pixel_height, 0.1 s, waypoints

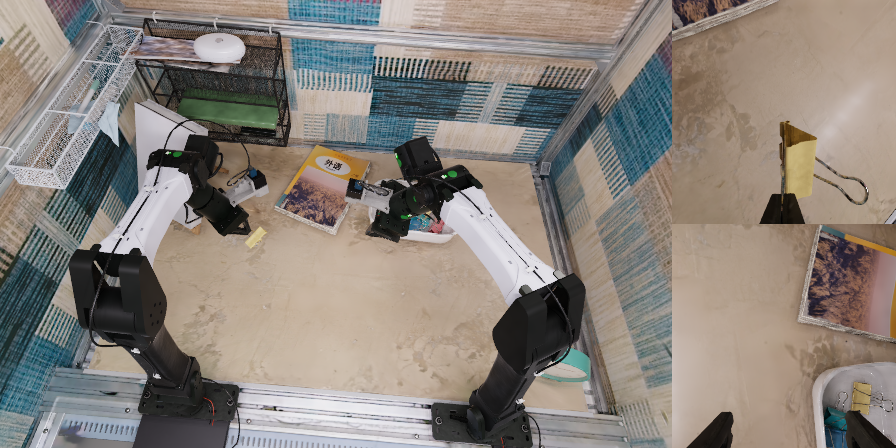R 91 718 457, -47 84 25, 23 -16 96, 63. L -194 755 451, 40 91 5, 61 -23 -75, 2. Camera 928, 1 85 52, 100 -1 0

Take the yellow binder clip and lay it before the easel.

R384221184493500482495 L221230164518507521498
